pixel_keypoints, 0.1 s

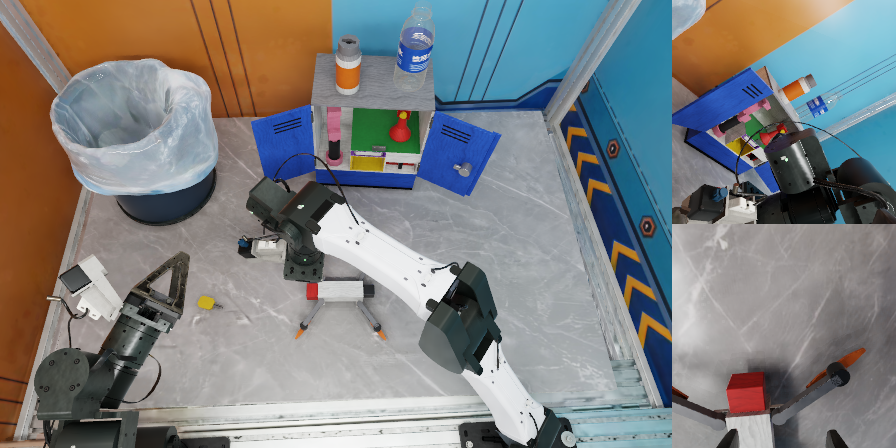R -60 81 815, -9 40 91, 5 -91 41, 43. L -226 58 608, 38 -84 37, 45 -18 -88, 93. Camera 860, 0 -47 -88

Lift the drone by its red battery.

R472538496472604488474553496 L294681500347554503337566497
